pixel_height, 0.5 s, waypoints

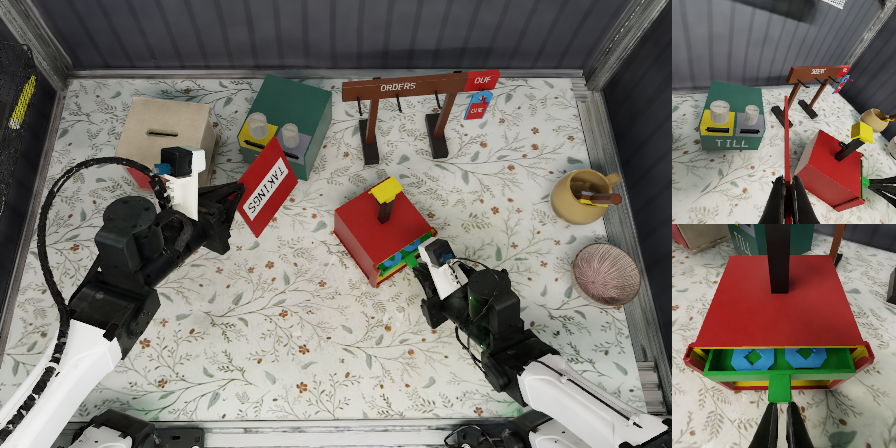R 155 847 278, -48 52 71, 83 0 56, 5. L -140 674 342, 56 29 78, 82 -33 -46, 4. Camera 928, 1 92 40, 100 -1 0

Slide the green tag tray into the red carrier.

R408255083502498502499 L239191258478491478496
